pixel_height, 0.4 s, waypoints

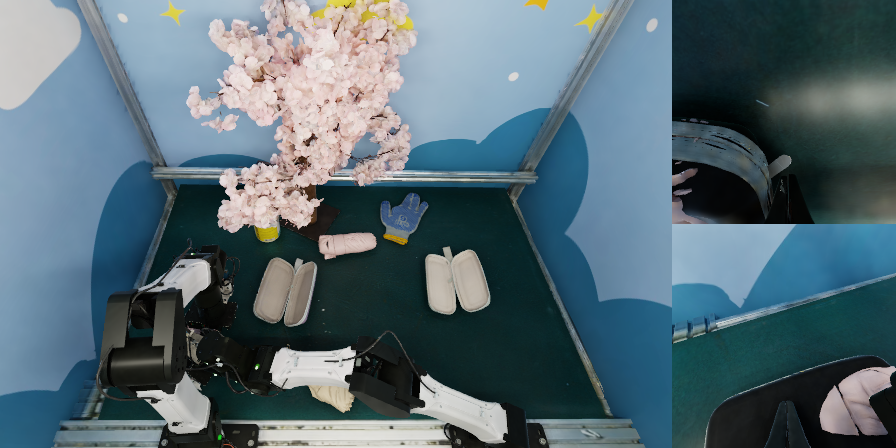R -323 838 301, -85 40 35, 38 0 93, 0. L -267 868 356, -6 99 -14, 99 5 -11, 0. Camera 891, 2 78 63, 100 -3 0

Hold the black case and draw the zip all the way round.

R192355025499500495500 L220323023500500500500
